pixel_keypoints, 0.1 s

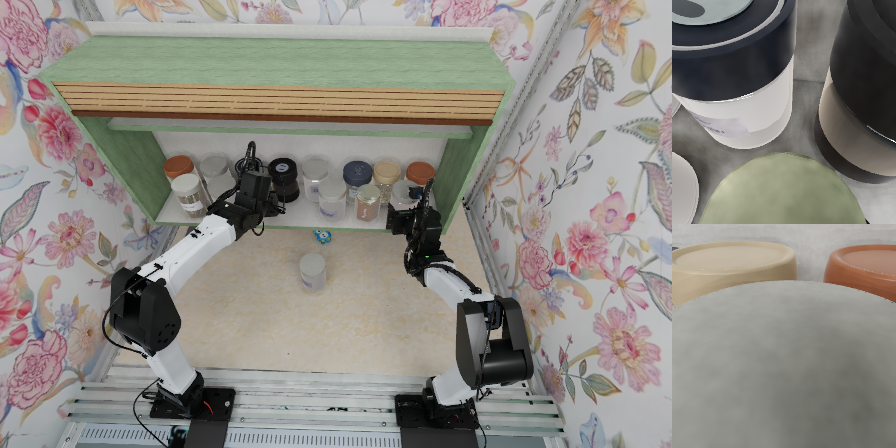R 197 -54 879, -10 -65 75, 99 -8 7, 78. L -219 -72 886, -10 -27 96, 99 -8 8, 58. Camera 891, 0 -63 -78

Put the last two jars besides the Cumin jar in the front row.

R579514501547476502585472503 L420478500446462501407465498
